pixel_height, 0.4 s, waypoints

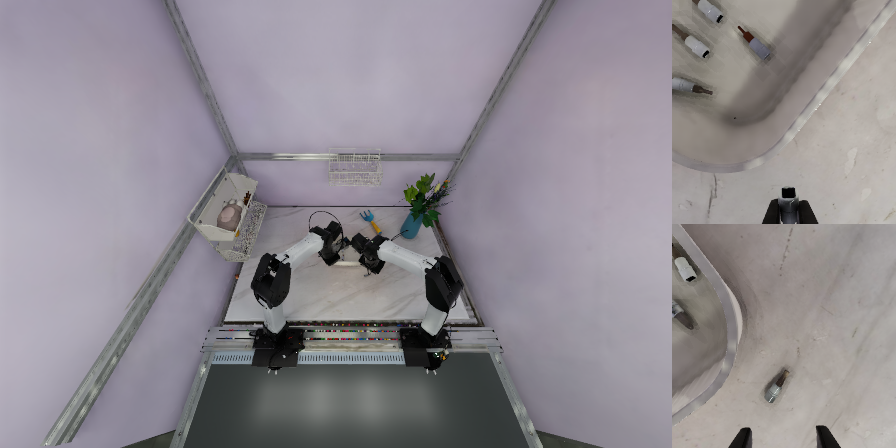R 174 822 411, 17 97 20, 79 -1 -61, 34. L -17 815 437, 17 98 9, 57 -2 -82, 10. Camera 919, 0 77 63, 100 0 0

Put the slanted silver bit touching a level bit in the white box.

R367272070508527500501 L335251111499454503490
